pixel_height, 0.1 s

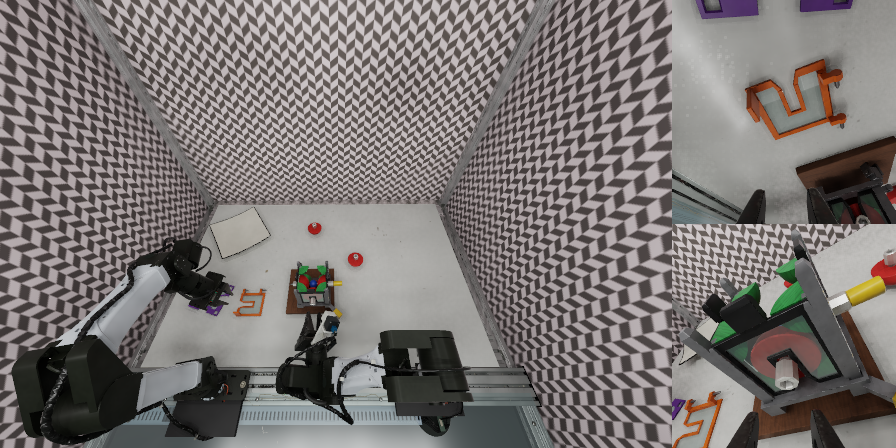R -73 693 207, -15 21 97, 86 51 2, 30. L -349 681 259, 29 95 7, 29 -16 94, 24. Camera 799, -1 77 63, 100 1 0

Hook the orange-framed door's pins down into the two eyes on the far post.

R314316106500500500501 L226303100490478502501
